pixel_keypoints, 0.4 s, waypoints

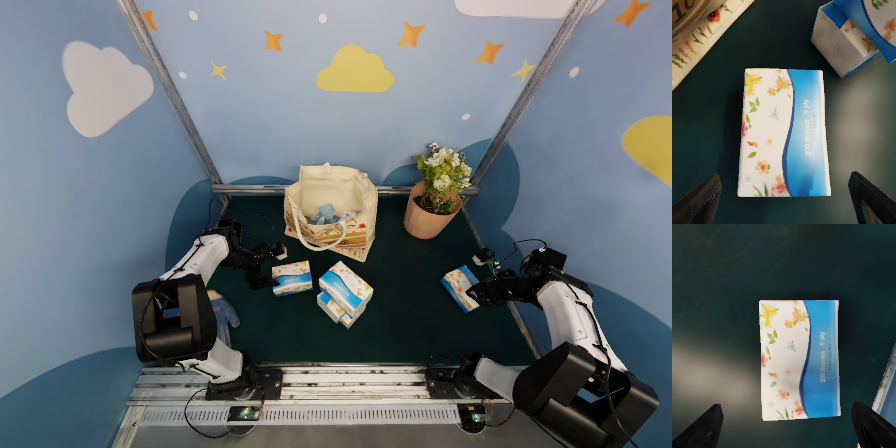R 455 198 706, -14 25 96, 92 -32 22, 93. L -204 154 750, 58 41 70, 22 75 -62, 94. Camera 798, 1 -63 -77

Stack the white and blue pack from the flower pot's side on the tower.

R678599534628608522656586532 L408553500440595496438546504
